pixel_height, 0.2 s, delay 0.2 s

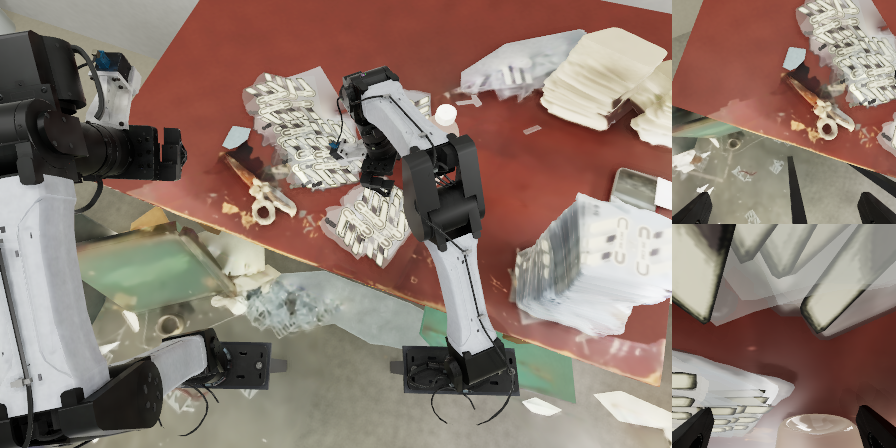R 112 783 393, 30 94 -15, 30 5 95, 94. L -272 501 284, 2 89 46, 100 0 -5, 95. Camera 807, -1 94 34, 100 1 0

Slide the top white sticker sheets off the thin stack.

R388175023498496504501
